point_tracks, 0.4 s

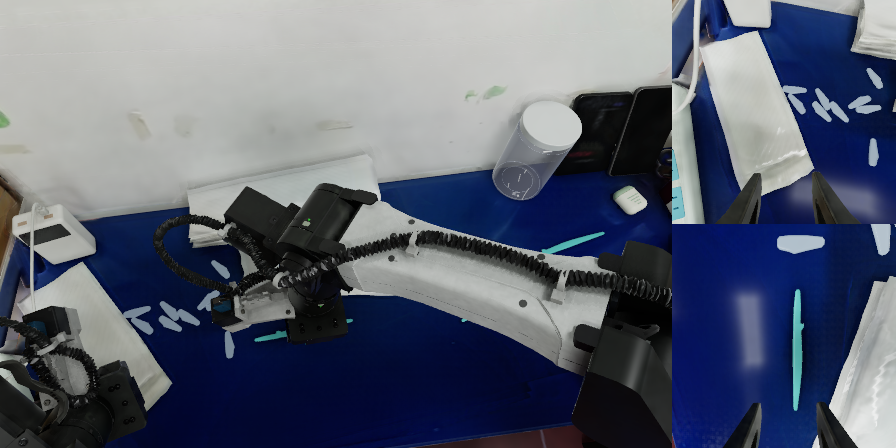R -38 126 607, -13 51 85, -20 -85 48, 39. L -266 176 534, -23 -15 96, 93 -33 17, 36. Camera 670, 0 -47 -88
0: (315.4, 283.2, 0.506)
1: (310.9, 342.2, 0.593)
2: (303.4, 299.2, 0.622)
10: (72.6, 439.6, 0.418)
11: (129.8, 368.0, 0.538)
12: (80.4, 386.7, 0.529)

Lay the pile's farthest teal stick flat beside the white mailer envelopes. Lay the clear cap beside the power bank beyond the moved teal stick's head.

0: (323.7, 273.1, 0.486)
1: (315.1, 334.9, 0.574)
2: (306.5, 290.3, 0.601)
10: (72.5, 439.6, 0.418)
11: (129.7, 368.0, 0.538)
12: (80.5, 386.7, 0.529)
